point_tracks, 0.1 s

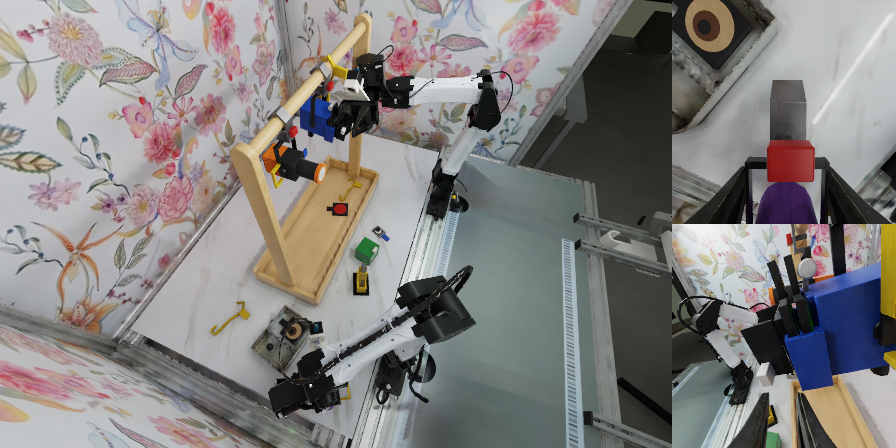R 35 -239 746, -38 79 -49, -91 -20 37, 24. L -33 374 734, -2 37 93, 99 -14 8, 64. Camera 883, -1 -56 -83
0: (364.9, 104.2, 0.805)
1: (357.6, 132.0, 0.738)
2: (341.9, 130.7, 0.755)
10: (322.1, 377.0, 0.623)
11: (339.3, 368.4, 0.738)
12: (306.7, 374.5, 0.731)

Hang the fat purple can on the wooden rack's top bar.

0: (378.2, 94.3, 0.782)
1: (363.9, 120.8, 0.719)
2: (348.8, 115.6, 0.734)
10: (322.4, 371.1, 0.585)
11: (336.5, 365.2, 0.699)
12: (306.8, 369.9, 0.691)
